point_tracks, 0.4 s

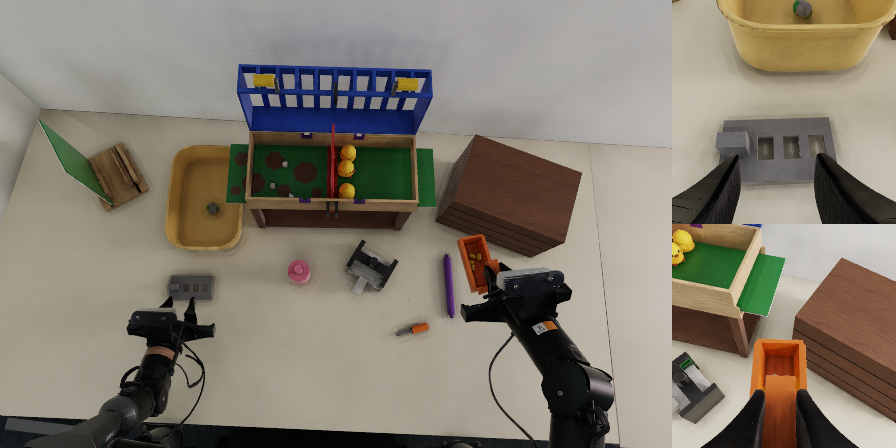R 257 78 721, -17 -54 82, 98 -18 9, 16. L -319 164 922, 0 -57 82, 100 4 3, 39. Camera 1002, 3 -28 -96
0: (534.3, 326.7, 0.622)
1: (483.9, 274.5, 0.719)
2: (504.8, 270.3, 0.722)
10: (163.8, 349.4, 0.823)
11: (196.5, 303.5, 0.923)
12: (167.7, 302.5, 0.921)

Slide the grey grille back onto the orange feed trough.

0: (534.2, 326.9, 0.622)
1: (488.5, 273.6, 0.720)
2: (500.2, 271.3, 0.722)
10: (153.4, 349.6, 0.823)
11: (186.6, 303.6, 0.923)
12: (157.3, 303.4, 0.921)
